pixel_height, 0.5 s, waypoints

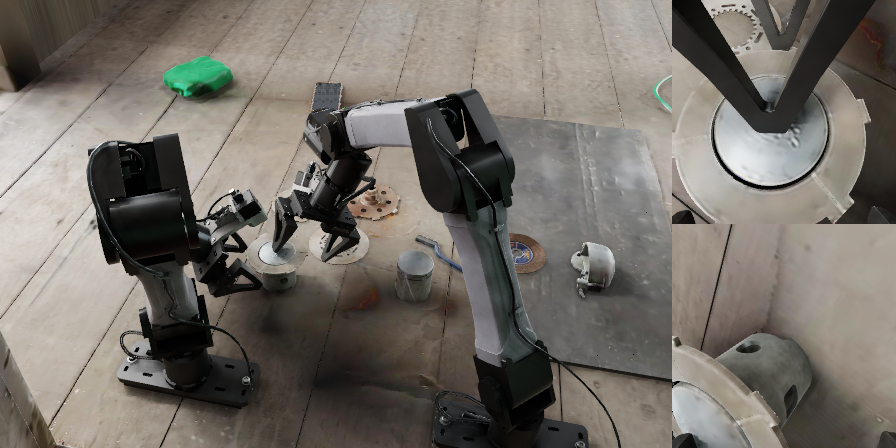R -53 734 783, -45 87 -18, 84 48 25, 92. L -141 734 746, 69 68 25, 35 0 -94, 89. Camera 787, 0 66 76, 100 0 0

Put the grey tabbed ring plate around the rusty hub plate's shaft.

R309255040500500493501 L257259053499497500501
